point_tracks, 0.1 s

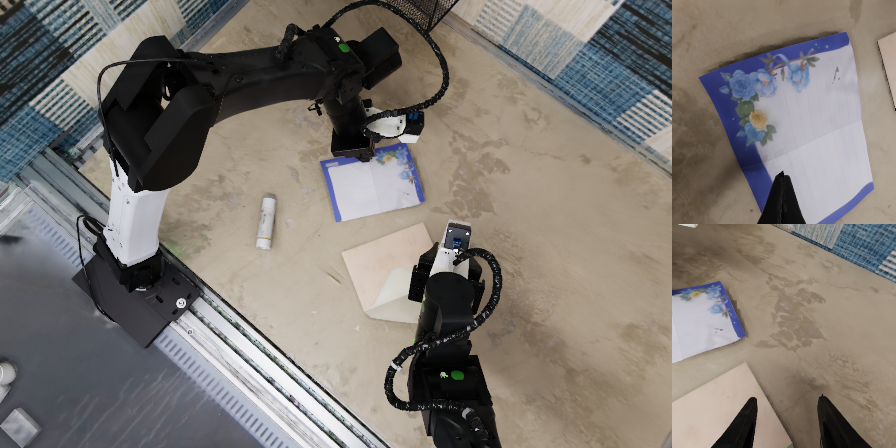R 183 46 684, 30 -62 72, 95 19 -23, 45. L 51 -122 775, 29 45 84, -7 89 -45, 0. Camera 771, 1 -22 -98
0: (441.9, 310.7, 0.597)
1: (430.8, 248.7, 0.692)
2: (472.3, 257.2, 0.677)
10: (346.2, 111.8, 0.674)
11: (364.1, 161.0, 0.771)
12: (364.5, 151.9, 0.780)

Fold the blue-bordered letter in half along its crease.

0: (428.7, 297.2, 0.599)
1: (418.6, 243.6, 0.701)
2: (458.8, 250.4, 0.685)
10: (355.3, 100.5, 0.665)
11: (380.1, 150.7, 0.757)
12: (382.0, 141.3, 0.765)
